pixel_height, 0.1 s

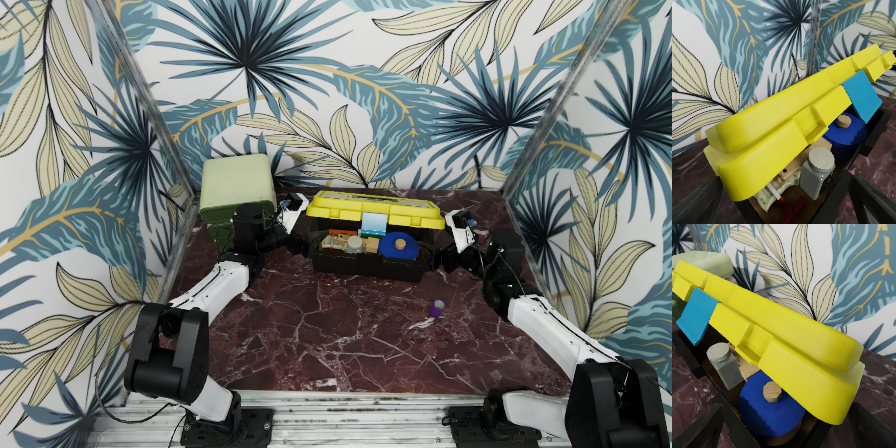R 257 679 489, -57 28 77, 80 0 59, 89. L -53 669 524, 77 25 59, 61 0 -79, 89. Camera 904, 1 79 61, 100 -1 0

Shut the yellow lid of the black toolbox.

R425249224507485504500 L322239221503512496499
